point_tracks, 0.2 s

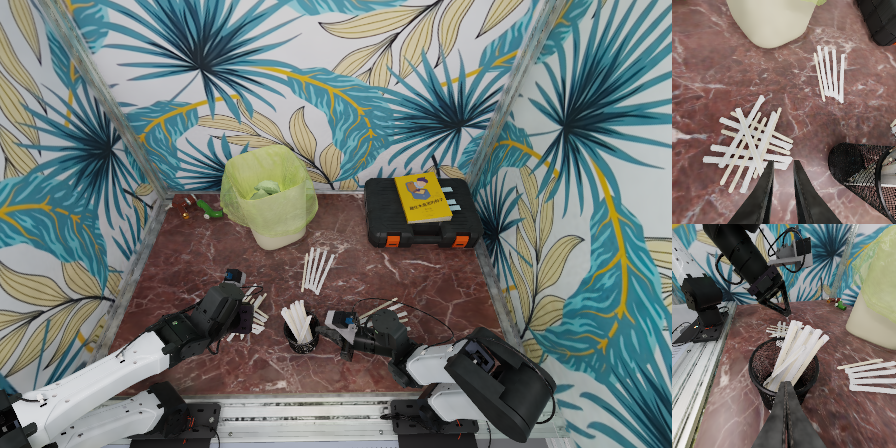R -39 265 773, -94 -8 32, 26 -78 57, 0. L -231 221 808, 19 1 98, 98 3 -19, 22. Camera 877, 1 -62 -79
0: (367.3, 339.7, 0.735)
1: (319.1, 334.2, 0.767)
2: (321.4, 326.4, 0.779)
10: (221.7, 322.9, 0.690)
11: (254.7, 309.6, 0.804)
12: (239.5, 308.3, 0.812)

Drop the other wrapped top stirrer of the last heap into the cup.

0: (367.6, 341.5, 0.740)
1: (320.1, 337.2, 0.776)
2: (322.4, 329.5, 0.788)
10: (220.2, 308.4, 0.711)
11: (250.8, 306.1, 0.824)
12: (235.4, 306.3, 0.830)
